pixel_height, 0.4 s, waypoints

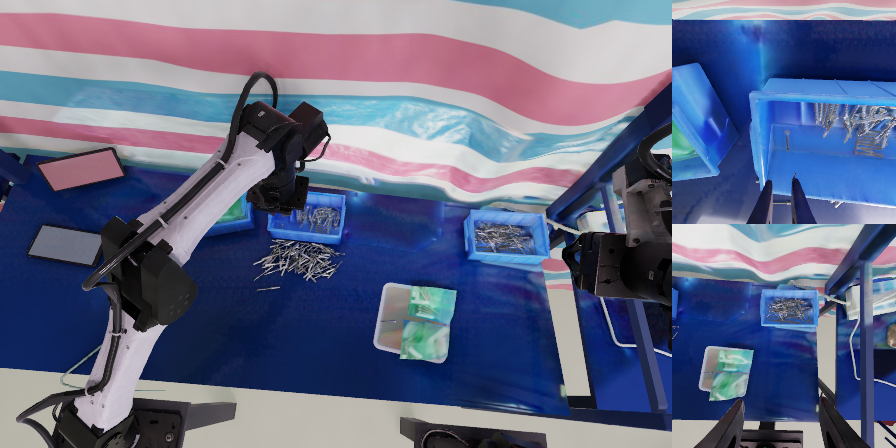R 314 457 156, 3 88 47, 100 -1 -5, 51. L -110 688 325, -10 100 -1, 99 10 -12, 11. Camera 763, 0 92 40, 100 0 0

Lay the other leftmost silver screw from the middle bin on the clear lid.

R593255306500500500499 L279213062501499501499
